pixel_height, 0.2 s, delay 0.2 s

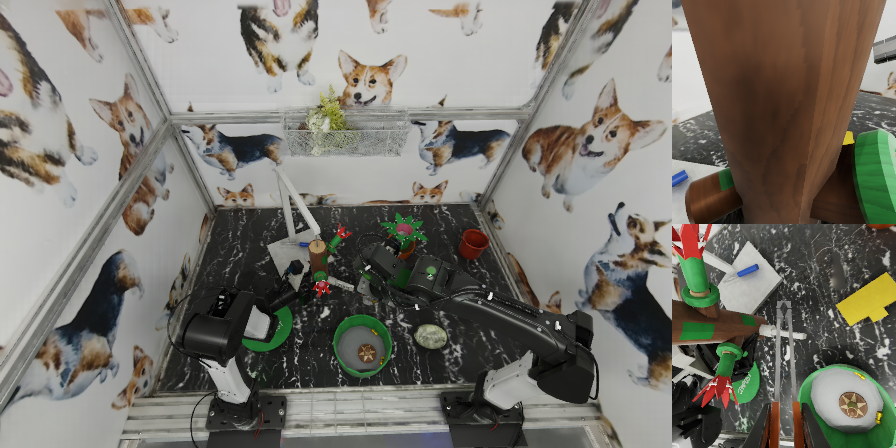R 69 641 365, -30 80 52, 88 44 -17, 20. L -59 759 465, 79 6 61, 61 1 -79, 50. Camera 893, -1 75 66, 100 1 0

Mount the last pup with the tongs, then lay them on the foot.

R366275224496467492496 L316272137500472499489
